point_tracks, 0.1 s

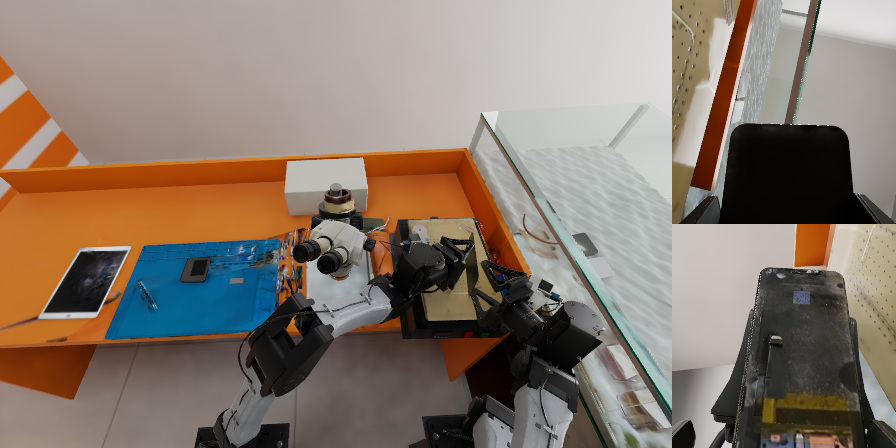R 313 120 662, -39 -60 70, 5 74 67, 92. L 309 74 733, 86 -31 40, 0 -79 -62, 71. Camera 841, -2 -63 -78
0: (526.2, 325.9, 0.579)
1: (488.0, 262.5, 0.625)
2: (473.9, 294.8, 0.700)
10: (427.8, 273.7, 0.685)
11: (470.2, 240.5, 0.705)
12: (460.1, 268.3, 0.761)

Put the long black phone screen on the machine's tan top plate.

0: (521.5, 324.0, 0.590)
1: (485.9, 261.4, 0.640)
2: (471.1, 294.9, 0.712)
10: (427.8, 273.7, 0.685)
11: (469.8, 241.5, 0.707)
12: (460.4, 267.4, 0.759)
